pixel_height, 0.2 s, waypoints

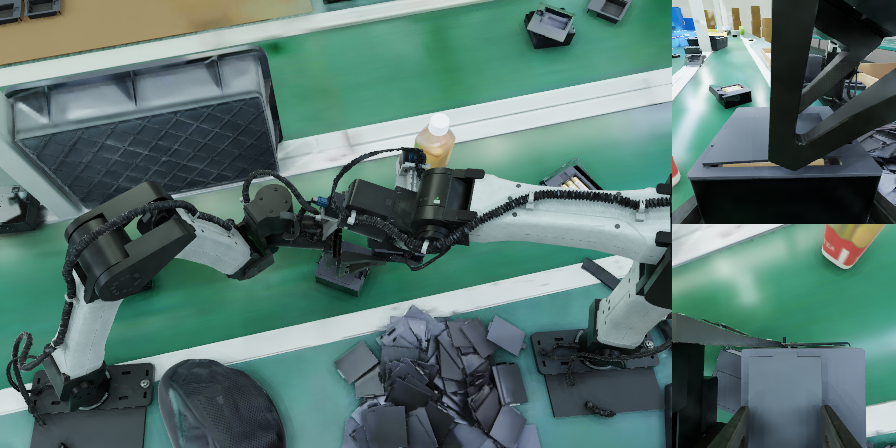R 77 730 340, -8 89 44, 99 12 -6, 45. L 56 774 343, 100 4 -7, -7 -4 -100, 83. Camera 884, -2 90 43, 100 2 0

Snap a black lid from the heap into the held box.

R395232146497499502492 L381235117502500497477
